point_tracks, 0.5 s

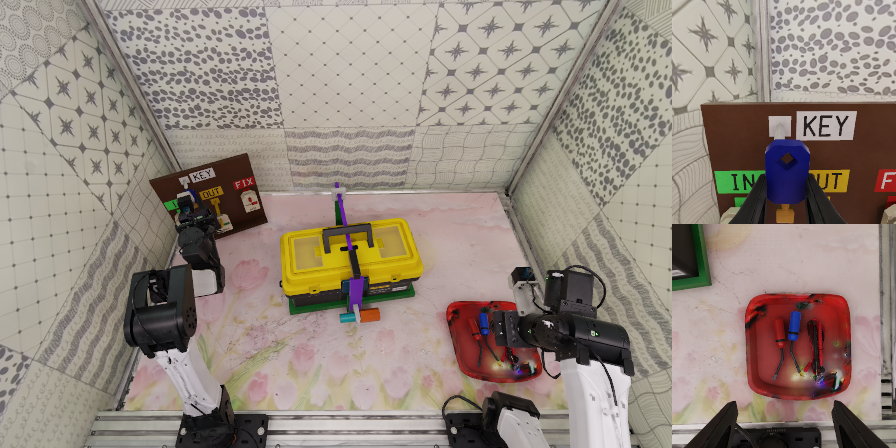R 371 215 707, 3 22 98, 100 -2 -3, 70. L -388 -60 907, -39 -81 44, 92 -31 23, 27. Camera 895, -2 -62 -78
0: (543.9, 331.0, 0.589)
1: (489.8, 325.8, 0.708)
2: (532.9, 325.5, 0.705)
10: (202.3, 238.8, 0.855)
11: (201.7, 199.5, 0.912)
12: (183.9, 204.6, 0.901)

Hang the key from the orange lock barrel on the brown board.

0: (544.0, 331.0, 0.589)
1: (489.7, 325.7, 0.708)
2: (533.0, 325.5, 0.705)
10: (201.0, 233.8, 0.863)
11: (194.9, 196.7, 0.918)
12: (187.5, 199.0, 0.913)
